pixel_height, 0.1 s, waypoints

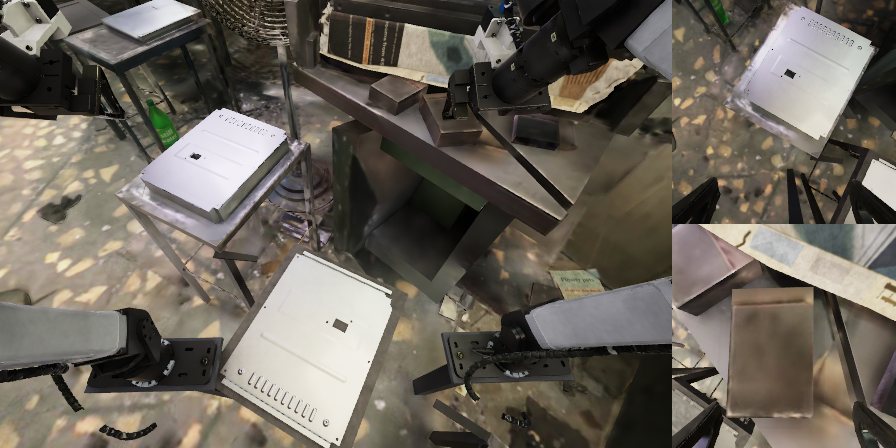R 231 286 417, -6 85 53, 99 -1 13, 93. L -353 256 360, 0 87 49, 100 -1 2, 93. Camera 563, 1 83 56, 100 -1 0

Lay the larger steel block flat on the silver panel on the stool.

R469108276503501501500
